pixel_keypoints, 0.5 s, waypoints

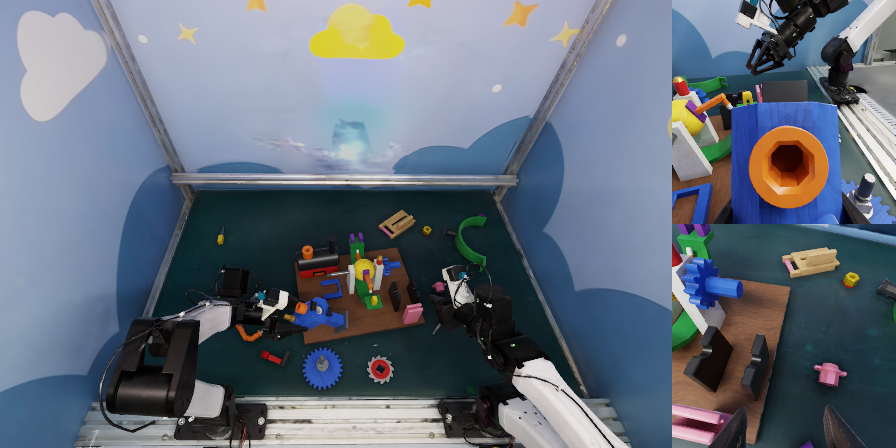R 272 185 840, -29 -25 93, 93 -28 22, 49. L -78 224 787, 99 10 9, -2 80 -61, 57. Camera 879, 2 -64 -77

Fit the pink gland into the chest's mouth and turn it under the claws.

R638654572602612566629608557 L418633500466658505469620495
